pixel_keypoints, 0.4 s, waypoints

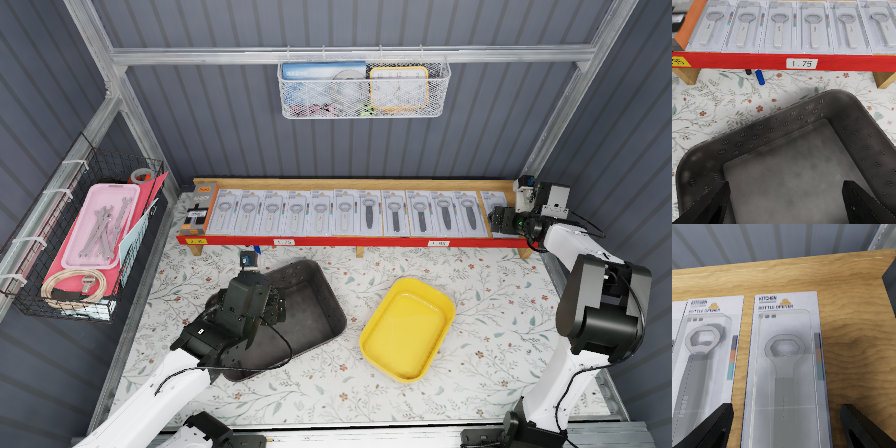R 455 -15 1002, -4 -14 99, 100 8 5, 76. L -166 149 806, -1 -19 98, 100 -1 1, 83. Camera 902, -1 -62 -78

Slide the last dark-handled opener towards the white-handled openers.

R693487520651475513681483520 L411639500448603500398604500
